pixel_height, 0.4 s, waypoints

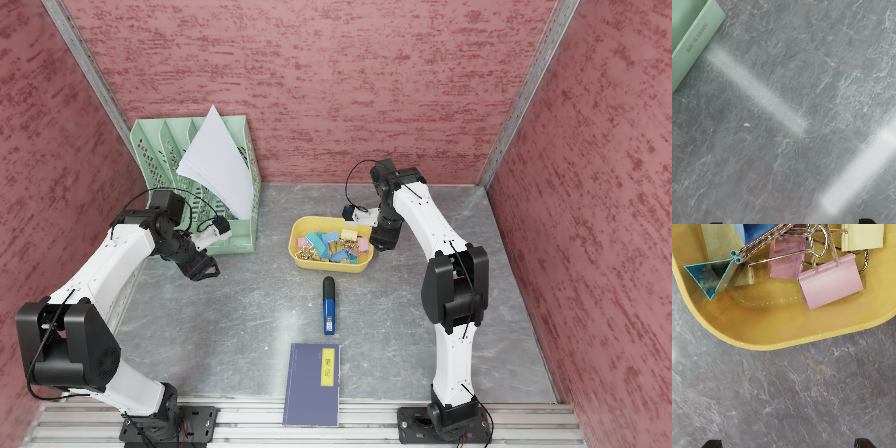R 125 741 528, -4 99 13, 28 -11 95, 60. L -316 740 446, 26 94 20, 66 -2 -75, 60. Camera 886, 0 79 61, 100 0 0

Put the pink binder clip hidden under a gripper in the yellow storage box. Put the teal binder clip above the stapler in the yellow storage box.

R385231172509501503501 L209265146500500500501
